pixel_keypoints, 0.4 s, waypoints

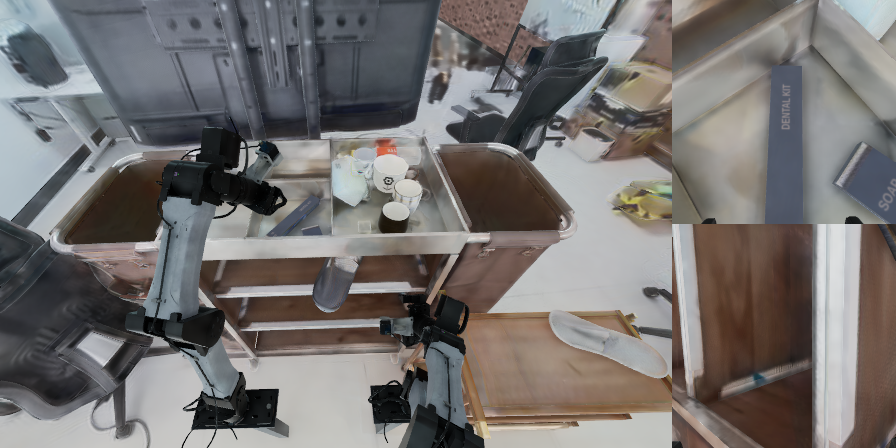R 202 267 808, -30 -4 95, -2 -100 -5, 93. L -154 -67 663, 39 3 92, 83 43 -36, 57. Camera 958, -2 -66 -75

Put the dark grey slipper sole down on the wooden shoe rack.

R559647528536647527523602482 L405448507450468504430453503
